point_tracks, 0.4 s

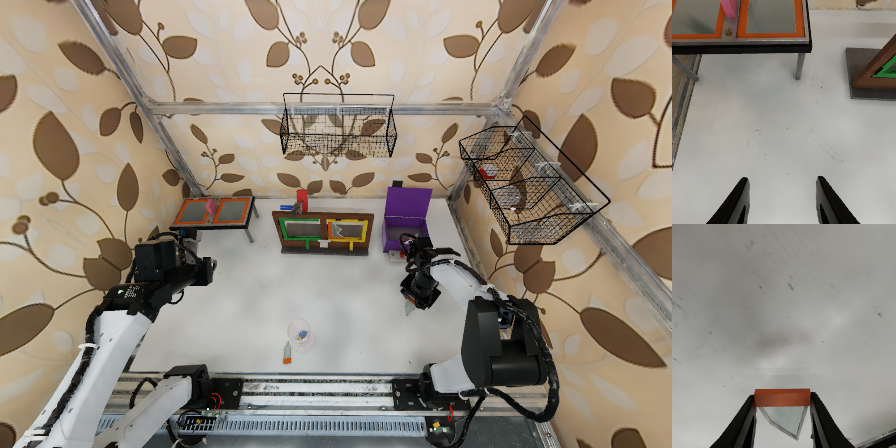R 248 246 774, 1 65 76, 71 53 -47, 37. L -369 113 685, 0 -10 99, 100 0 -1, 45. Camera 801, 0 -63 -78
0: (423.7, 283.3, 0.683)
1: (406.1, 294.8, 0.787)
2: (421.4, 307.0, 0.761)
10: (177.9, 277.5, 0.566)
11: (217.1, 263.8, 0.685)
12: (194.2, 263.9, 0.685)

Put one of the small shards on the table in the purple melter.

0: (424.7, 281.3, 0.675)
1: (407.3, 292.7, 0.780)
2: (421.3, 304.0, 0.757)
10: (177.8, 277.5, 0.566)
11: (217.3, 263.7, 0.685)
12: (194.1, 263.8, 0.685)
